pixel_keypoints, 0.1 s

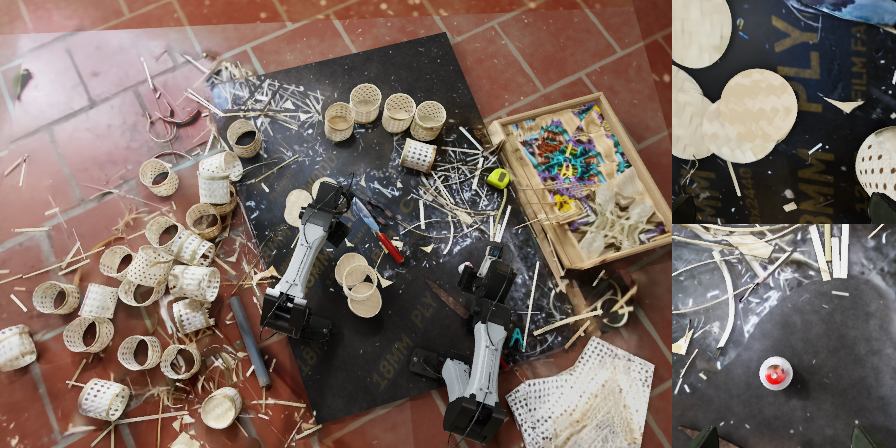R 411 142 1284, 16 -29 94, 95 29 -7, 71. L -24 4 1320, 8 7 99, 77 63 -11, 92. Camera 1423, 0 -26 -96

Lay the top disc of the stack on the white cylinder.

R645601513626568511653580512 L481492528500520523473479527
